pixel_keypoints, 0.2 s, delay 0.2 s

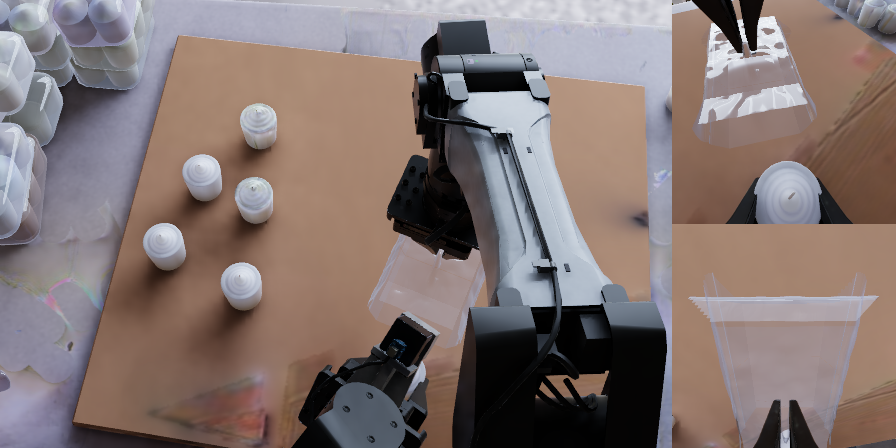R 102 21 794, 0 45 89, 92 36 -18, 8. L 61 142 772, 48 -35 80, 81 53 -26, 36. Camera 806, 0 -44 -90

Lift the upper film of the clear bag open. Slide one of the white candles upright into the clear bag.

R623440500597527499616539501 L509830494591739495545694493
